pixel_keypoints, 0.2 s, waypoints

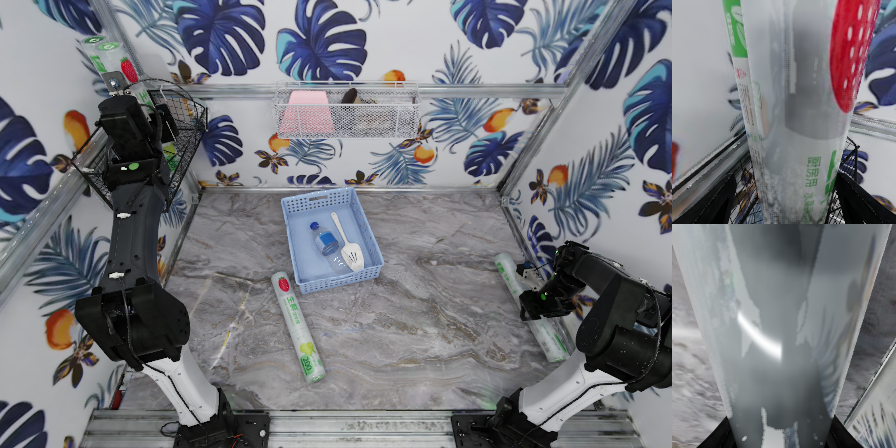R 533 247 808, 4 67 74, 99 -12 6, 48. L -432 -241 658, -47 -65 60, 88 -36 30, 75. Camera 808, 0 -63 -78

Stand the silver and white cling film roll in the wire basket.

R722585462694622469704620466 L310382443330329448277347443
